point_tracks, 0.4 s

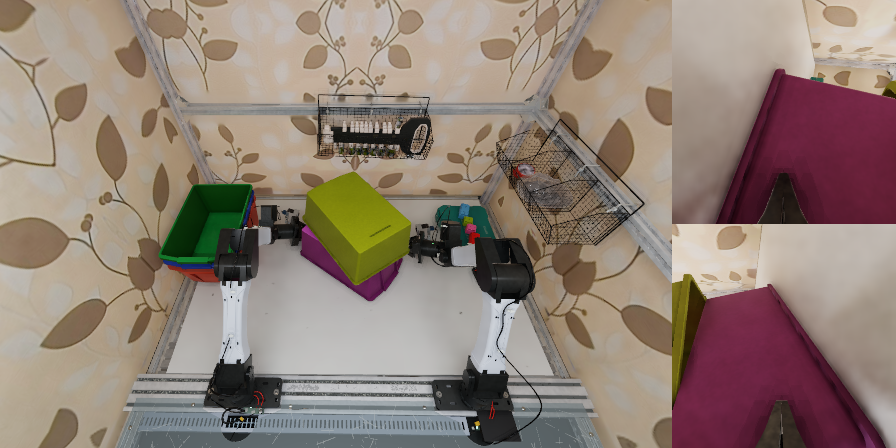R 224 73 1021, -87 -10 48, 25 75 62, 0. L -85 25 1089, 93 -3 38, 24 -71 -66, 0. Camera 888, -1 -65 -76
0: (432.7, 249.1, 0.964)
1: (397.9, 242.3, 1.015)
2: (398.5, 246.2, 1.028)
10: (282.7, 231.7, 1.044)
11: (314.4, 228.6, 1.083)
12: (313.4, 232.3, 1.096)

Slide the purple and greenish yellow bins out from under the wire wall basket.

0: (433.1, 257.6, 0.939)
1: (397.1, 250.3, 0.987)
2: (397.7, 254.1, 1.000)
10: (285.0, 235.0, 1.019)
11: (317.7, 232.2, 1.052)
12: (316.7, 235.8, 1.066)
